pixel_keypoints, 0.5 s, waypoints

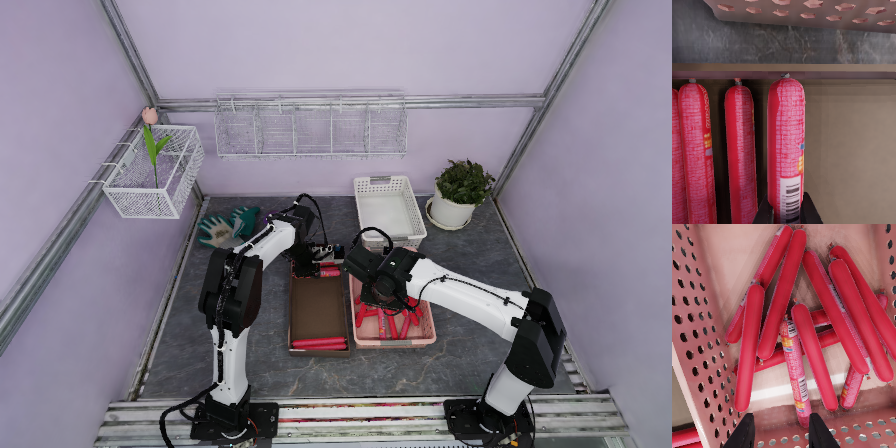R 115 194 805, 5 39 92, 98 17 -12, 33. L -58 151 946, 33 60 72, 7 75 -66, 15. Camera 870, 0 -64 -77

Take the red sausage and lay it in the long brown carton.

R574584536548609512569605535 L465549521480584524480573517
